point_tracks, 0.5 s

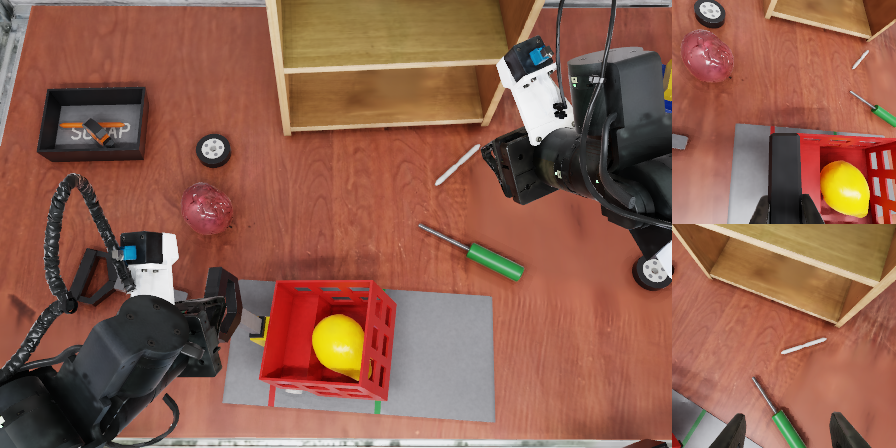R 192 -87 688, -27 -25 93, 91 -39 16, 50. L -137 90 675, 32 -33 89, 92 -9 -37, 18. Camera 855, 0 -37 -93
0: (579.5, 162.4, 0.576)
1: (482.4, 156.6, 0.682)
2: (537.5, 132.8, 0.693)
10: (142.8, 366.4, 0.569)
11: (224.3, 306.6, 0.668)
12: (194.7, 308.1, 0.682)

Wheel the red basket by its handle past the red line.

0: (579.4, 162.3, 0.576)
1: (482.1, 156.6, 0.682)
2: (537.7, 132.6, 0.693)
10: (102.0, 368.3, 0.564)
11: (180.0, 305.1, 0.667)
12: (164.1, 305.3, 0.673)
